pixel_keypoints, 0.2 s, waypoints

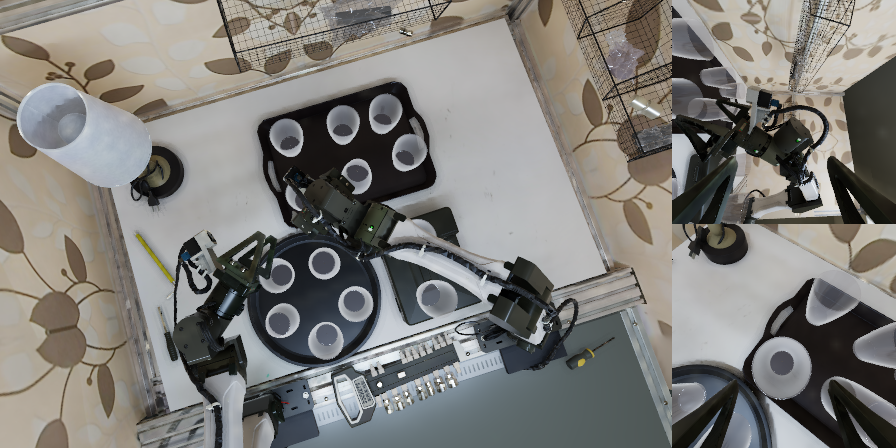R -54 -60 860, -49 -31 81, 61 -79 7, 94. L -127 32 698, 54 -84 6, -4 -9 -99, 94. Camera 974, 0 -11 -99

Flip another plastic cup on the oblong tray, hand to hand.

R503482497457492495491427498 L392613502421525499436530506
